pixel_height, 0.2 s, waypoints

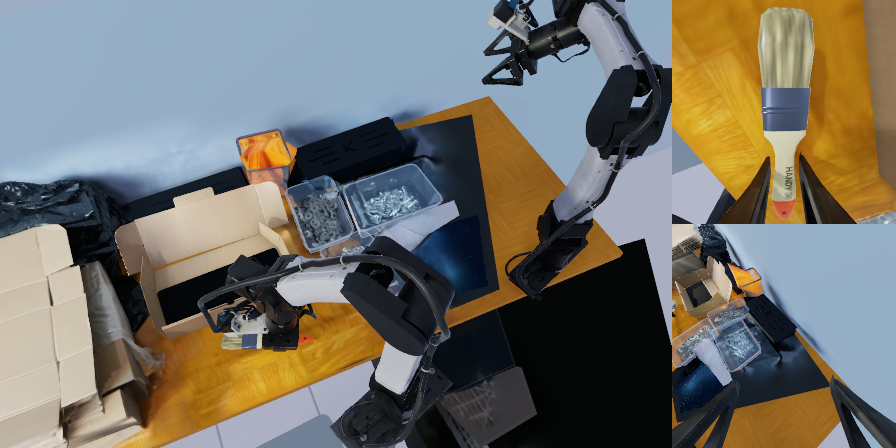R 319 718 900, -77 62 17, 23 3 97, 91. L -110 977 403, -12 99 1, -3 -1 100, 26. Camera 999, 0 82 57, 100 0 0

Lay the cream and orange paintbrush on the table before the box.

R490065281500500500501 L279344019497498501474
